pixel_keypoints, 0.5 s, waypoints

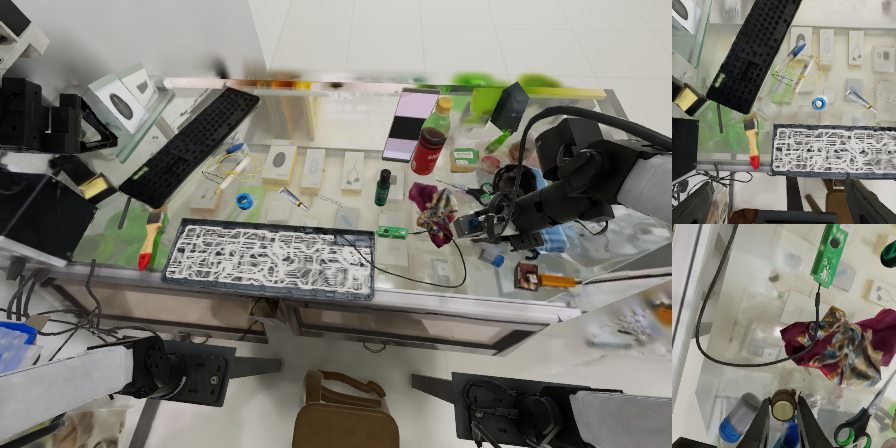R 267 19 516, -31 32 89, -20 -94 26, 18. L -337 -109 348, 6 -2 100, 100 6 -6, 92. Camera 555, -4 -45 -89

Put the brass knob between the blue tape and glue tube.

R581442530542488526544470523 L114310499279374499196369499
